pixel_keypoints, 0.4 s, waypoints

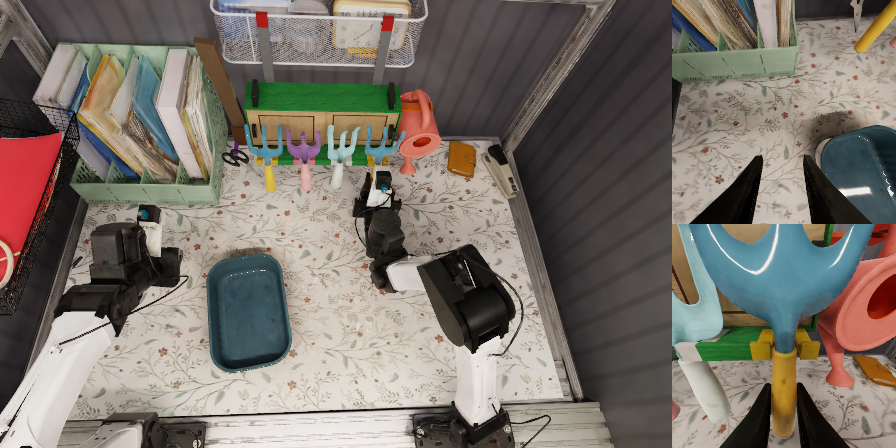R 90 -107 926, -1 -88 47, 100 2 5, 23. L -343 63 804, -1 -21 98, 100 7 2, 44. Camera 908, 5 -46 -89

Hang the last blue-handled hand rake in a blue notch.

R540493517533428518541428517 L304575499349547500314543499
